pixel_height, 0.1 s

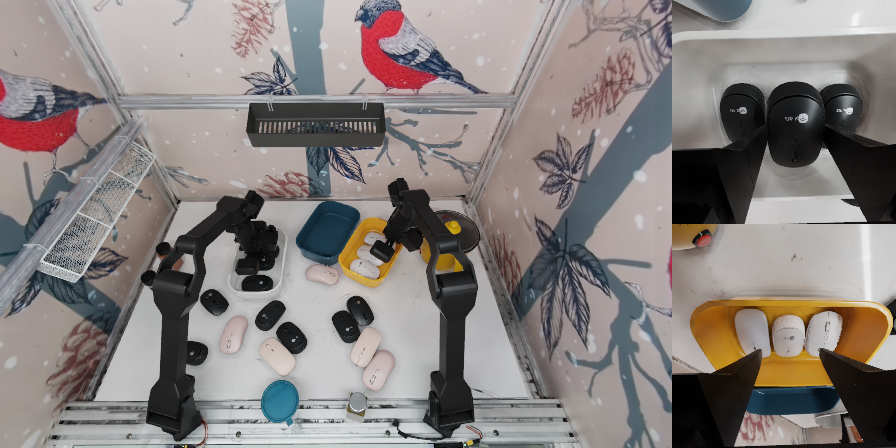R 147 784 591, -23 96 15, -49 2 -87, 67. L -249 823 561, 9 100 0, -1 0 -100, 55. Camera 878, 0 76 65, 100 0 0

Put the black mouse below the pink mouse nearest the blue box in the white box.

R383245094500500500501 L259262041500500500490
